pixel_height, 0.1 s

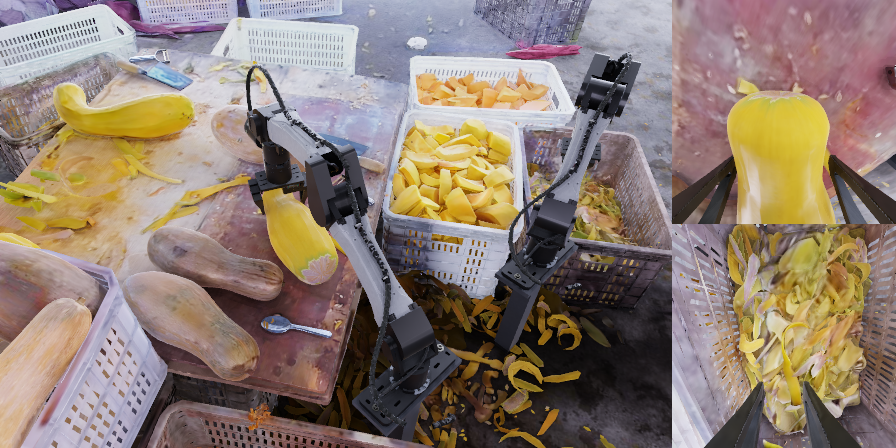R 675 927 1208, 5 98 19, 96 0 -28, 39. L -122 832 942, 2 100 3, 95 -3 32, 93. Camera 1210, 0 69 73, 100 -1 0

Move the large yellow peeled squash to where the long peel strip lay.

R572169283500500500501 L282207375497500501500
